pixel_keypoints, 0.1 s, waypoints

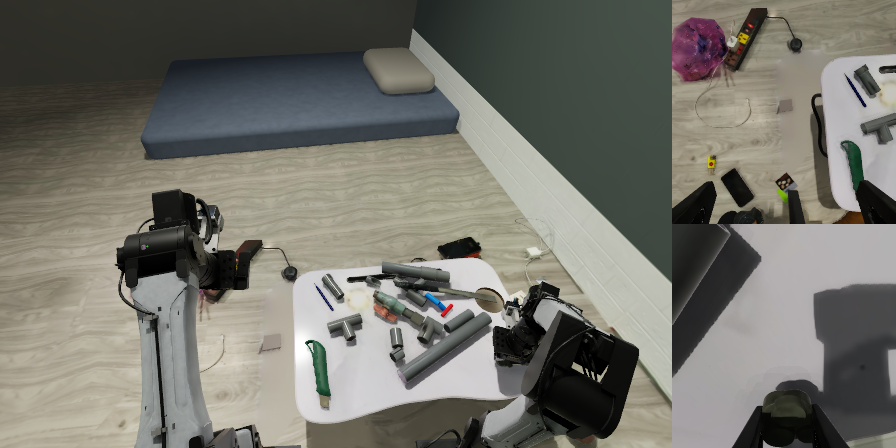R 421 336 823, -1 68 73, 96 21 -18, 32. L -225 99 637, -2 26 97, 100 -2 3, 95. Camera 847, 2 -69 -72

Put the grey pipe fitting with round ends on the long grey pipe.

R684673512655700508673707510
